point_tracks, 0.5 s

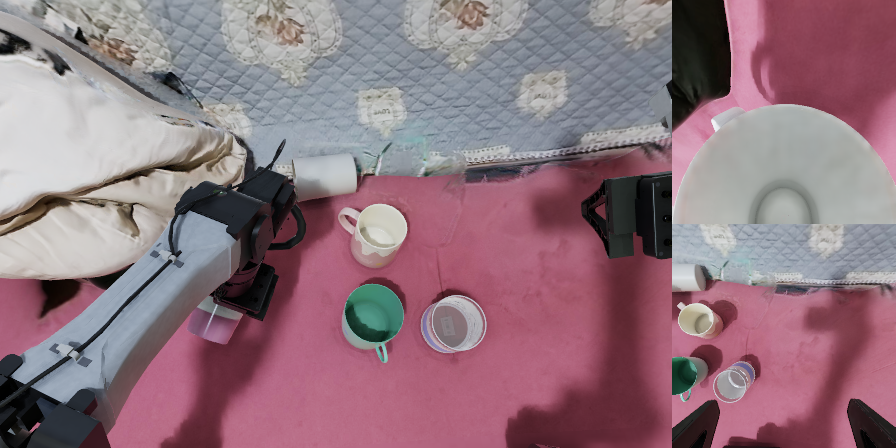R 296 -20 425, -2 -12 99, 99 -14 0, 91. L -162 104 635, -30 42 86, 92 37 14, 74. Camera 744, 0 -40 -92
0: (758.5, 215.4, 0.306)
1: (581.7, 211.1, 0.424)
2: (693.1, 195.7, 0.425)
10: (233.6, 267.9, 0.532)
11: (255.7, 305.8, 0.641)
12: (194.6, 283.6, 0.628)

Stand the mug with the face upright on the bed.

0: (758.4, 215.5, 0.306)
1: (581.2, 211.1, 0.424)
2: (693.6, 195.6, 0.425)
10: (224.1, 289.3, 0.516)
11: (269.0, 311.8, 0.628)
12: (216.0, 284.9, 0.636)
